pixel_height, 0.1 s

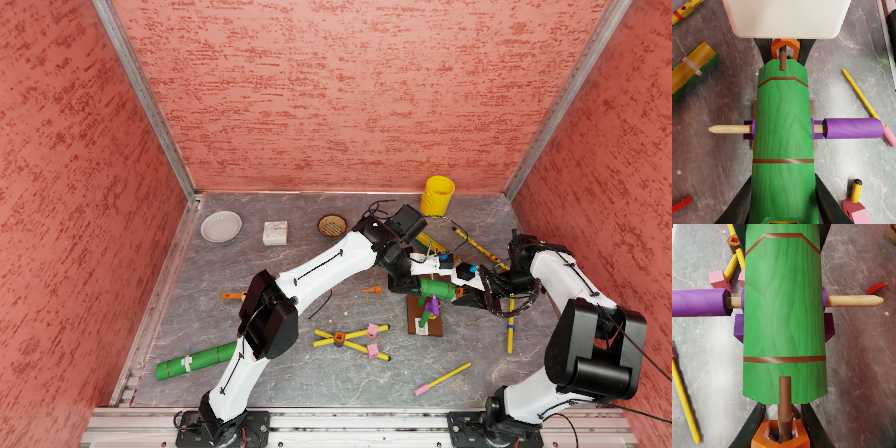R 308 754 382, -70 71 8, 10 -1 99, 21. L 199 713 393, 54 84 -5, -8 0 -100, 38. Camera 883, 1 77 63, 100 -1 0

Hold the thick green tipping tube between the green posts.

R456297124501501500479 L416285170500500500462
